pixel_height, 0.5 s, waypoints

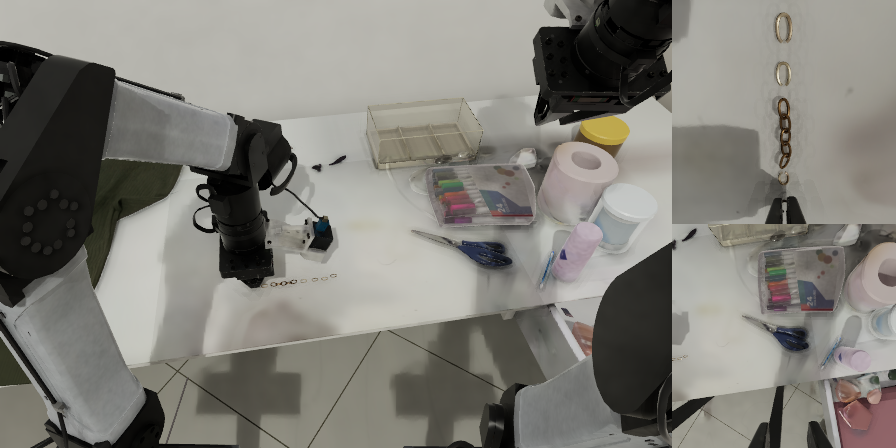R 221 266 400, -2 90 43, 100 2 1, 23. L -123 541 393, -1 100 -1, 15 -1 -99, 5. Camera 560, 0 73 68, 100 1 0

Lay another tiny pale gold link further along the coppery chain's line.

R555114294500500500501 L254280019500500500519
